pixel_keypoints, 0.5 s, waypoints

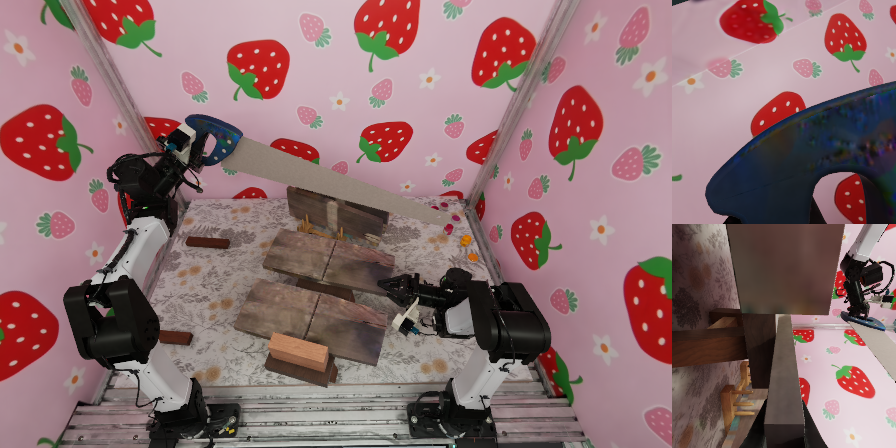R 124 167 812, -97 -18 15, 0 -65 -76, 19. L -318 -223 710, 48 -83 26, 78 55 30, 27. Camera 871, 0 -66 -75

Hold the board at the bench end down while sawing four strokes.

R593610457545599447547594463 L327413456359349441350341452
